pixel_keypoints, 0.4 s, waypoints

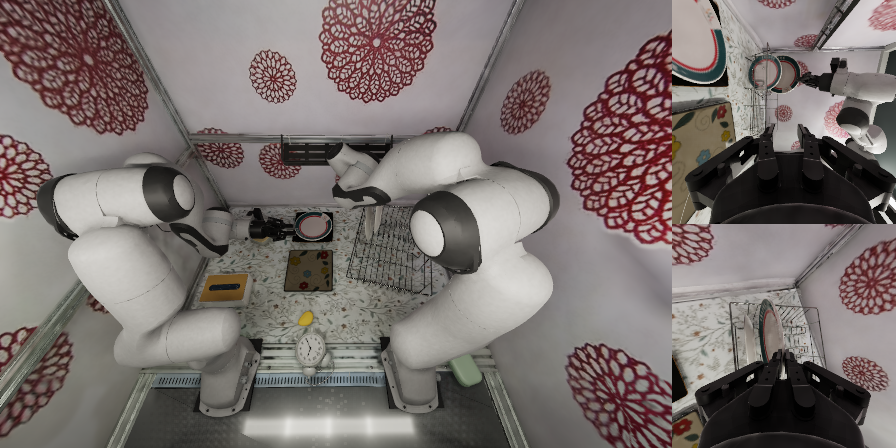R 176 -92 909, 55 42 72, 81 -5 -59, 5. L -184 26 877, 100 2 4, 5 -64 -77, 35. Camera 896, 0 -64 -77

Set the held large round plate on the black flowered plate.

R553391332555428359558427369 L426508502455503502456515502
